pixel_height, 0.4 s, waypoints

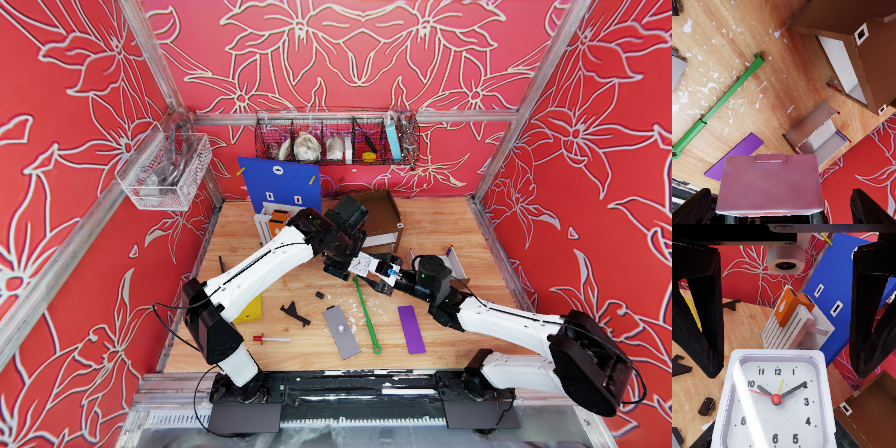R 75 641 408, -86 14 49, 39 -44 81, 58. L 40 610 416, 33 88 33, 41 -45 79, 84. Camera 862, -1 75 66, 100 1 0

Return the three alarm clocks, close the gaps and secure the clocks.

R365266221500500500493 L353261236498500501500
